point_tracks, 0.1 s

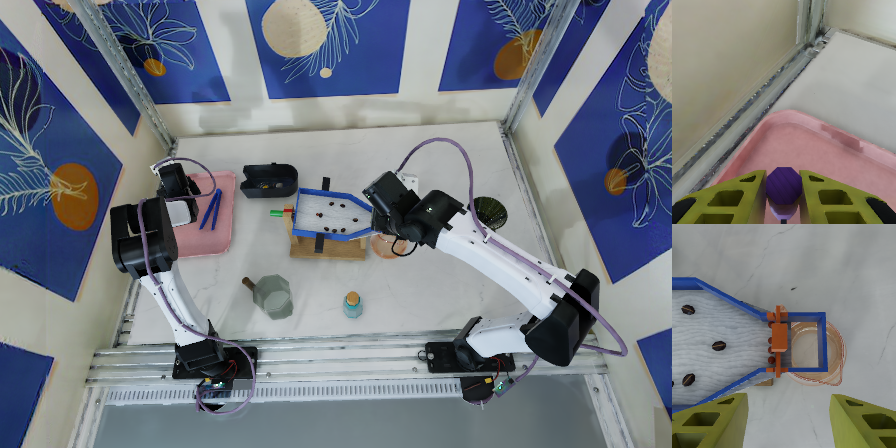R 126 -14 839, -4 -7 100, 99 13 4, 41. L -482 -121 1106, -47 -37 80, 83 -50 26, 14. Camera 935, -5 -52 -86
0: (402.3, 221.5, 0.720)
1: (377.9, 216.3, 0.838)
2: (404.1, 219.7, 0.841)
10: (181.3, 196.1, 1.010)
11: (181.3, 181.3, 1.110)
12: (170.6, 186.6, 1.101)

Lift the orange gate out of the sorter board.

0: (396.5, 219.1, 0.741)
1: (373.2, 214.0, 0.859)
2: (398.4, 217.2, 0.862)
10: (181.8, 186.4, 0.928)
11: (181.2, 170.8, 1.026)
12: (174.3, 173.8, 1.022)
